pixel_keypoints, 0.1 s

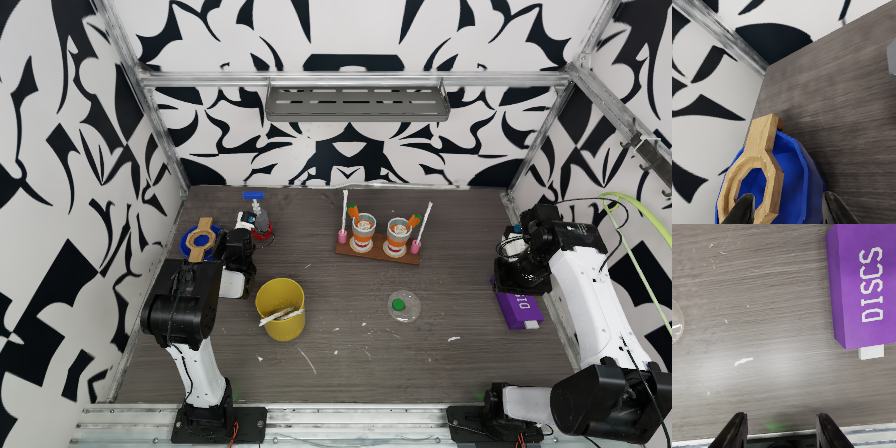R 380 144 779, 1 49 87, 99 9 -6, 40. L -310 38 994, -48 -42 77, 75 27 61, 38. Camera 883, 1 -64 -77

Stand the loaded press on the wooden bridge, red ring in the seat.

R694565500654594500684598500 L400553500413513496386507502
